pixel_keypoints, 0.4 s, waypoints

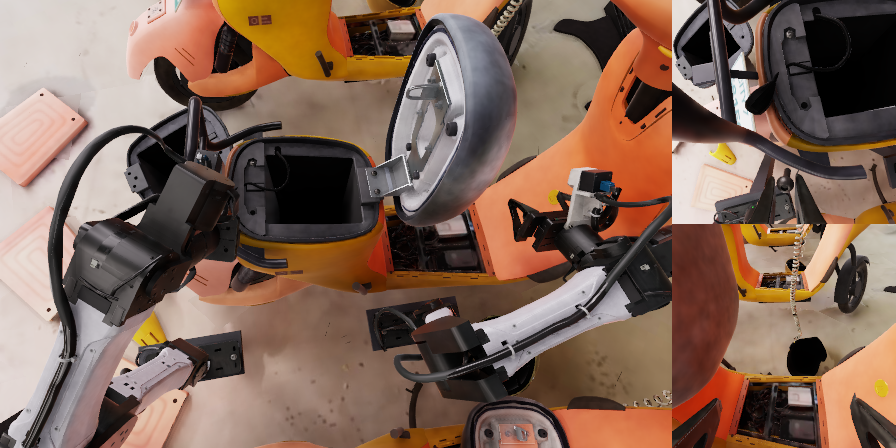R 360 -39 646, -18 -66 73, 98 -11 14, 92. L -189 2 580, -2 -16 99, 99 12 4, 12. Camera 1321, 8 -26 -96

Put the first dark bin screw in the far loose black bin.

R746539500 L275503463327481469311474467
